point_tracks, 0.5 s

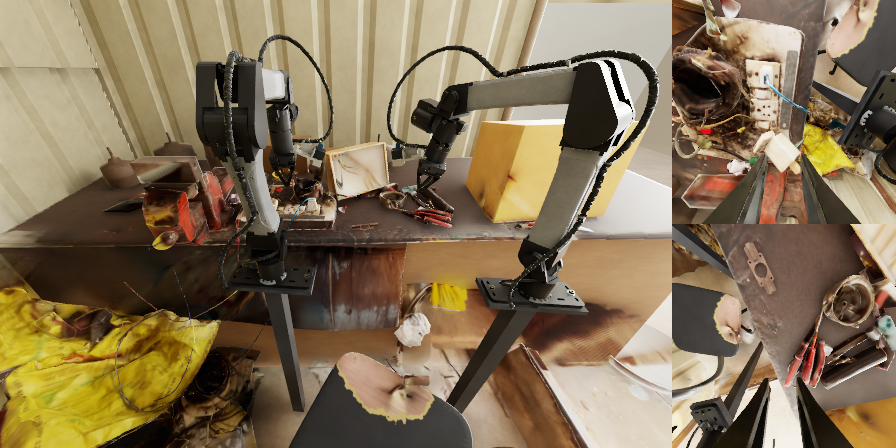R 248 -110 738, -18 75 64, 30 -58 76, 29. L -142 -129 734, 1 81 59, 8 59 -80, 35. Camera 491, 0 -82 -58
0: (439.1, 147.7, 0.662)
1: (420.6, 190.3, 0.720)
2: (421.3, 182.5, 0.757)
10: (281.2, 137.9, 0.663)
11: (286.4, 183.9, 0.712)
12: (287.8, 175.4, 0.756)

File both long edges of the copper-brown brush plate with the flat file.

0: (392.8, 173.6, 0.735)
1: (384.4, 213.0, 0.781)
2: (379.8, 205.1, 0.820)
10: (285.5, 166.1, 0.707)
11: (288.2, 207.8, 0.754)
12: (291.2, 199.0, 0.798)
